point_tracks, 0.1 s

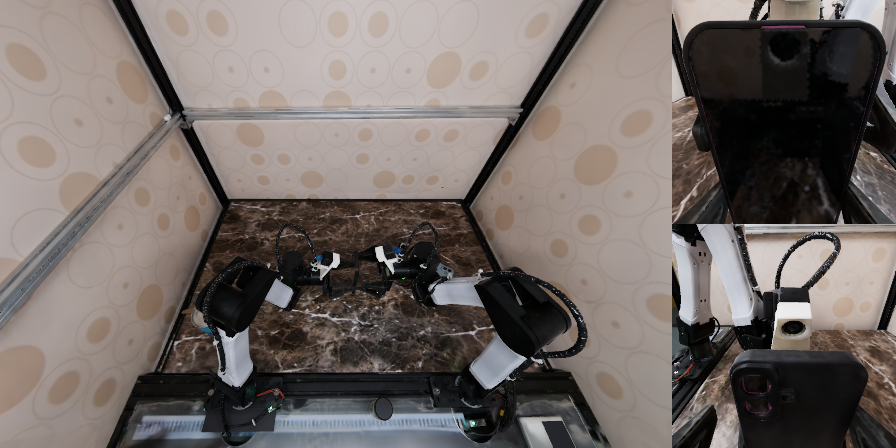R 64 137 683, -100 3 -3, -4 -76 65, 94. L 47 160 721, 100 0 1, 1 75 -66, 74. Camera 798, 1 -64 -77
0: (399.1, 270.0, 0.686)
1: (360.2, 289.7, 0.646)
2: (356.3, 254.7, 0.720)
10: (312.3, 276.2, 0.720)
11: (352.2, 290.3, 0.690)
12: (350.6, 262.9, 0.753)

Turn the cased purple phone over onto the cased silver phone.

0: (397.9, 269.7, 0.692)
1: (358.9, 288.6, 0.653)
2: (355.7, 254.2, 0.728)
10: (312.3, 276.2, 0.720)
11: (351.9, 283.9, 0.704)
12: (350.9, 268.4, 0.739)
